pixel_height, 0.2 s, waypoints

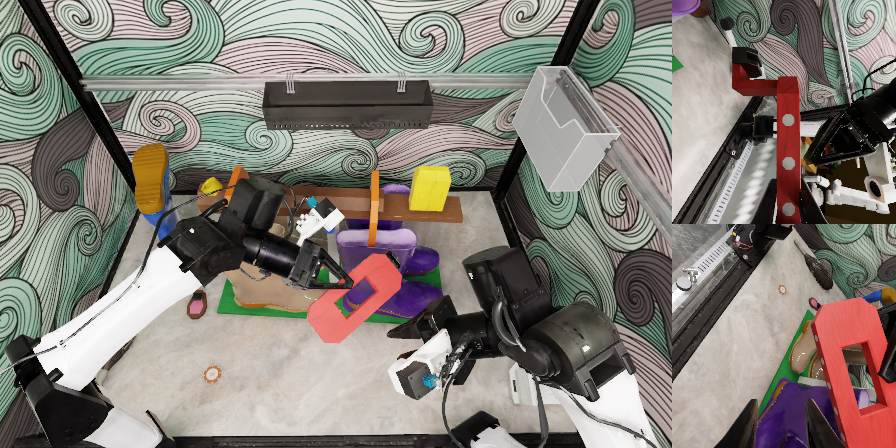R 88 548 225, -73 67 17, -38 -60 70, 35. L 6 528 319, 90 37 -21, 25 -86 -44, 14. Camera 888, -1 77 64, 100 1 0

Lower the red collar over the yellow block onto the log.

R397350334481508523501 L344282361499500501486
